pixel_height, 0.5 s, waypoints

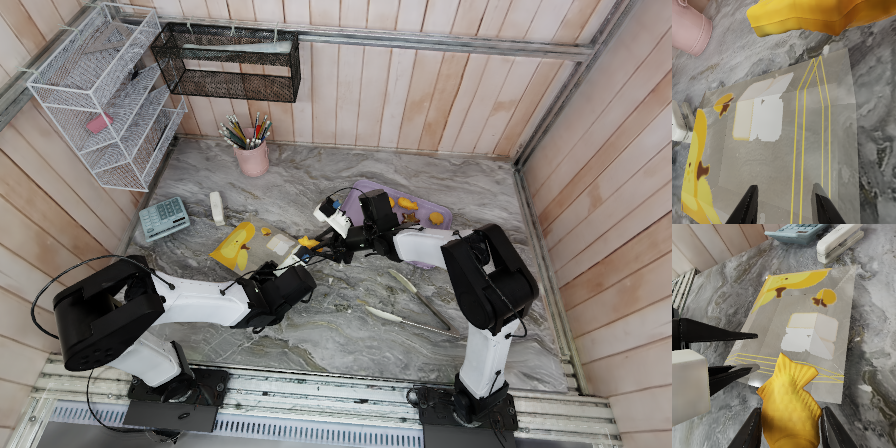R -31 749 438, -88 46 9, 25 30 92, 38. L -132 790 395, -9 60 80, 71 60 -37, 34. Camera 842, 2 83 56, 100 -2 0

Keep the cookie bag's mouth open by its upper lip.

R318250082496499498498 L273267056505496502501
